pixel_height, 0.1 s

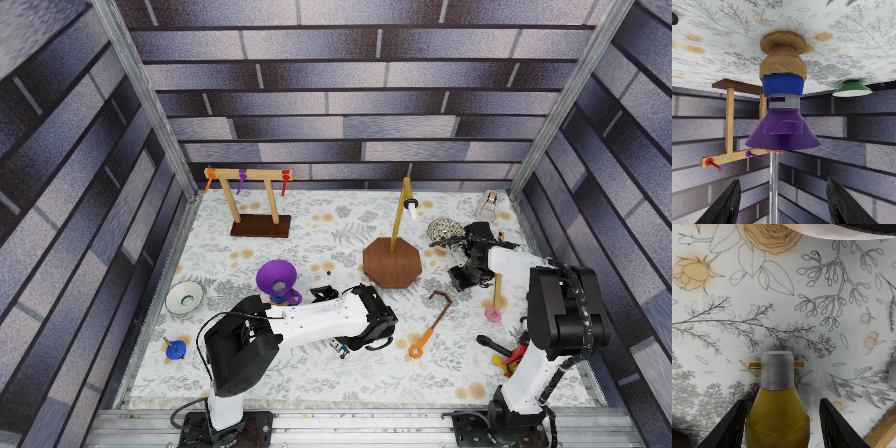R 369 873 493, 7 96 26, 94 -15 31, 54. L -77 733 358, -61 49 62, -71 0 -70, 60. Camera 893, 0 78 63, 100 0 0

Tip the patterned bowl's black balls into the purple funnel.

R466279043499501499501 L304302160500500500501
